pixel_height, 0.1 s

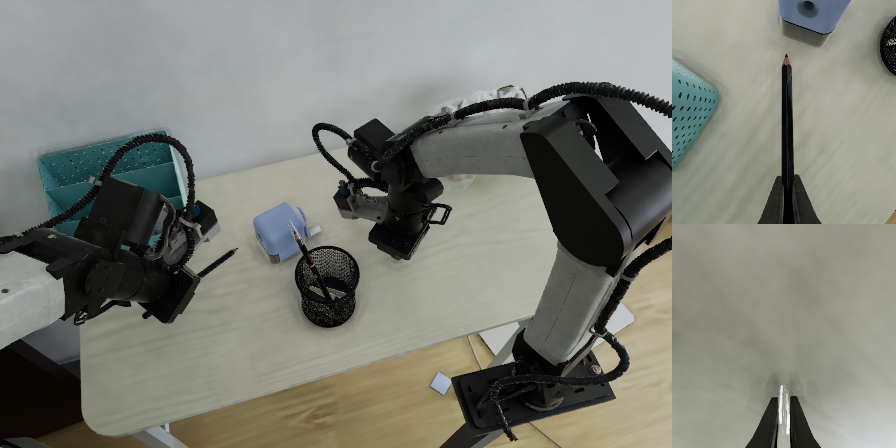R 101 720 406, 0 100 -3, 52 2 85, 9. L -208 656 313, 24 91 34, 81 1 -59, 6. Camera 740, 0 84 54, 100 0 0

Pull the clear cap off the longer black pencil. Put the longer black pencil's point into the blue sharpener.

R399251020501500500494 L187286083500500500494
